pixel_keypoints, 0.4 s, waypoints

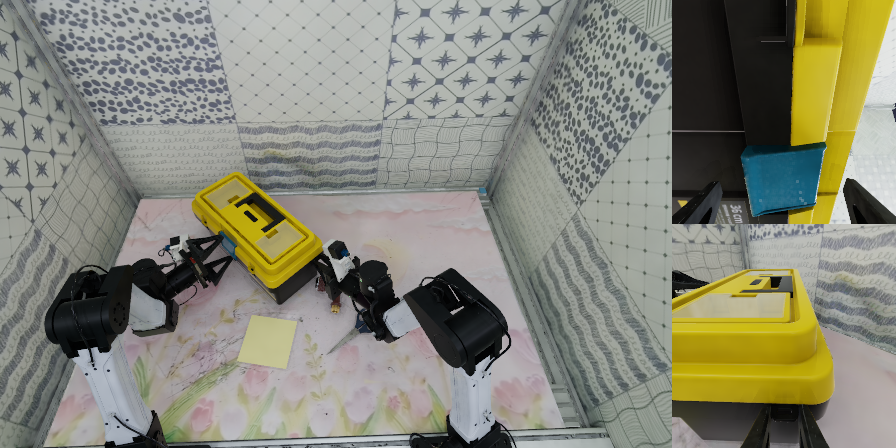R -39 91 916, -72 -44 53, 68 -56 46, 19. L -287 67 938, 72 -55 42, -2 -63 -78, 87. Camera 893, 0 -63 -78

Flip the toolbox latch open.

R521593501483556507489549497 L350574481386509487396549486
